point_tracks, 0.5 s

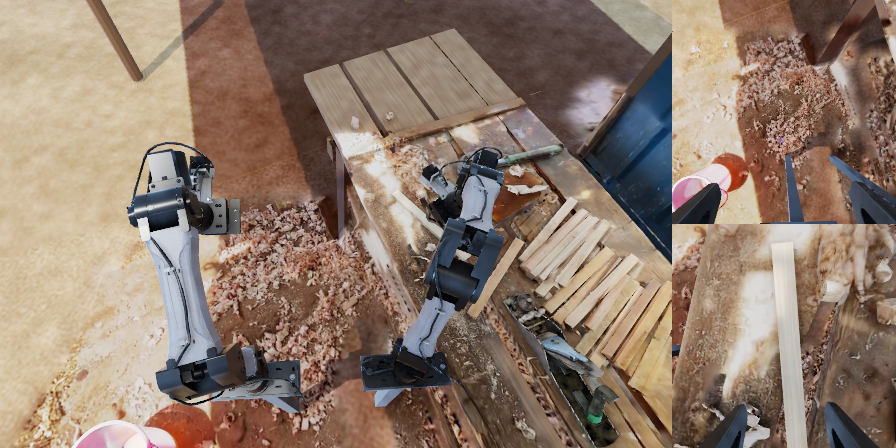R 273 -33 1032, -22 20 96, 81 -51 29, 57. L -252 -10 795, 1 3 100, 100 -5 -1, 92. Camera 984, -2 -49 -87
0: (461.3, 200.4, 0.917)
1: (427.0, 219.0, 1.021)
2: (447.9, 204.8, 1.043)
10: (192.0, 216.0, 0.675)
11: (241.3, 217.9, 0.795)
12: (187.5, 220.5, 0.796)

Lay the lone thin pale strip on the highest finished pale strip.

0: (460.0, 203.7, 0.946)
1: (426.2, 221.6, 1.048)
2: (445.3, 206.6, 1.072)
